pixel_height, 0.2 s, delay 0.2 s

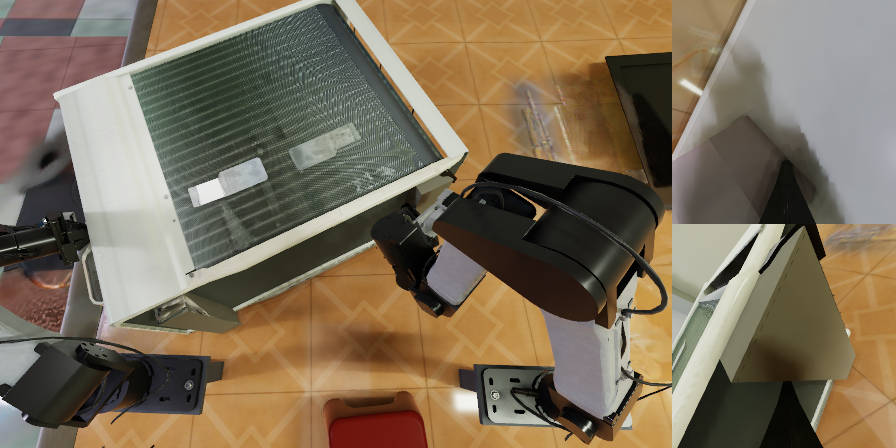R 133 619 269, 9 51 86, 69 59 -42, 0. L -519 679 253, 71 52 47, 5 -71 70, 0. Camera 887, -1 93 36, 100 1 0

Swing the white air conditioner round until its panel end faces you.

R404209266499498502500 L106228207500499499500
